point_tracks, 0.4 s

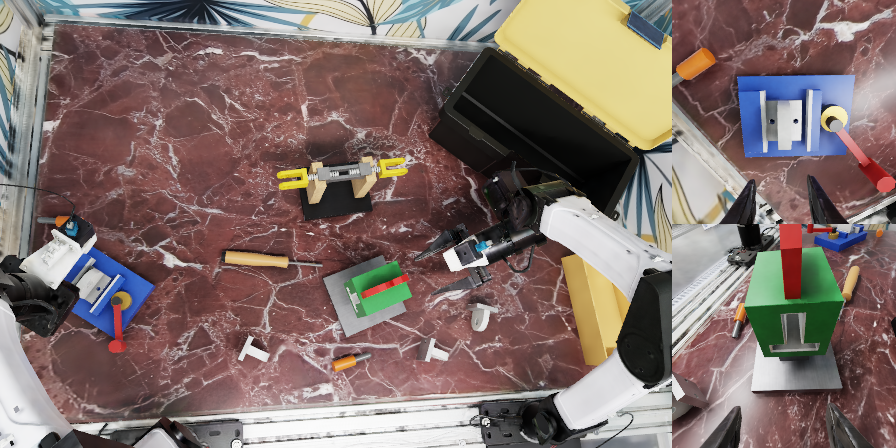R 160 85 820, -87 44 22, -40 -89 23, 59. L -395 99 691, -8 10 99, 85 53 1, 36. Camera 857, 17 -24 -96
0: (496.3, 243.2, 0.793)
1: (440.3, 295.3, 0.811)
2: (419.8, 253.0, 0.829)
10: (11.6, 297.7, 0.572)
11: (77.7, 303.6, 0.692)
12: (44.2, 282.7, 0.691)

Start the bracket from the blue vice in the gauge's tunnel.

0: (499.5, 239.6, 0.783)
1: (440.9, 290.4, 0.804)
2: (421.4, 246.5, 0.817)
10: (11.9, 297.6, 0.572)
11: (77.9, 303.5, 0.692)
12: (44.3, 282.6, 0.691)
